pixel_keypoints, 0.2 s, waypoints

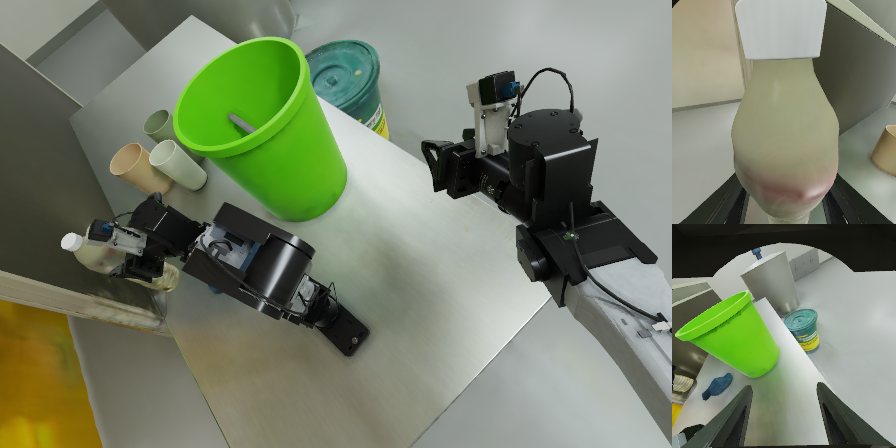R 165 -120 505, -35 -57 75, 93 -29 21, 69. L -438 69 694, -93 25 26, -11 -89 45, 64. Camera 707, -32 -44 -84

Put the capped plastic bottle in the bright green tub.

R670436500583389498638366501 L314486417257471385254527415
